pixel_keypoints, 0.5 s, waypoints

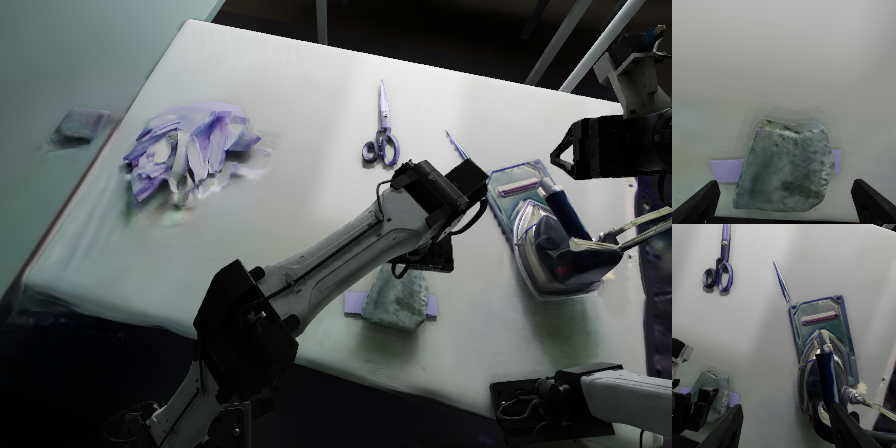R 318 -88 470, -7 -5 100, 100 -7 6, 64. L 116 64 636, 5 39 92, 99 7 -8, 94. Camera 701, 0 -39 -92

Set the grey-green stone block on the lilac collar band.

R837372500712401500777395500 L576506430613536433540531461
